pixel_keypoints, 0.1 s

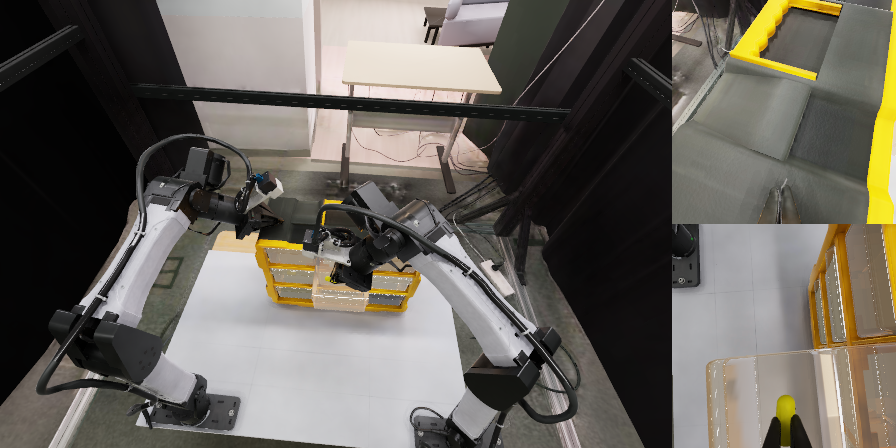R -1 112 623, -53 48 70, 16 -75 64, 4. L -135 -8 691, 77 19 60, 27 76 -59, 0. Camera 859, 2 -63 -77

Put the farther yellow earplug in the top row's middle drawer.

R527553546500596551501585543 L391477513443501515441492515
